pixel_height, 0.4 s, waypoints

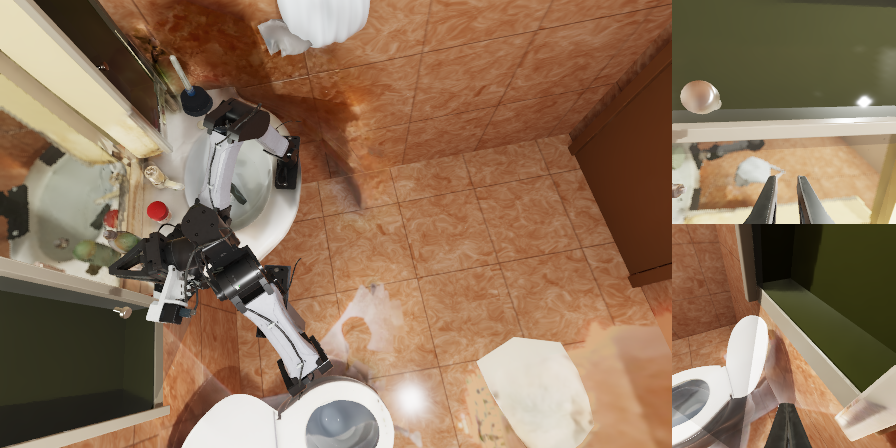R -392 906 122, -32 37 -87, -94 0 35, 0. L -366 596 140, -96 -1 -28, 1 -100 -1, 16. Camera 1058, 0 94 35, 100 0 0

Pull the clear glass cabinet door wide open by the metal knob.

R179307152 L089269472500478500484
